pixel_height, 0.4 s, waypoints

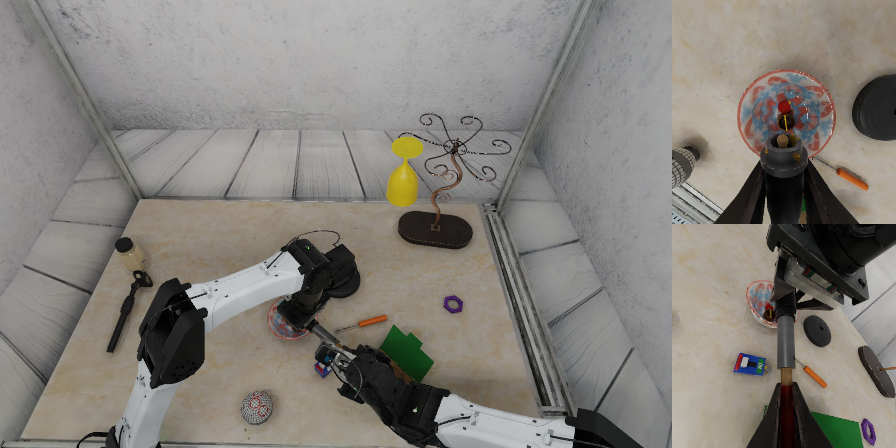R 16 786 329, -42 53 74, 56 -49 67, 12. L -86 797 421, -17 98 13, 65 1 76, 31. Camera 895, 0 75 66, 100 1 0

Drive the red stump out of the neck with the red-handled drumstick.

R345353110501499501488 L285305099501500502486
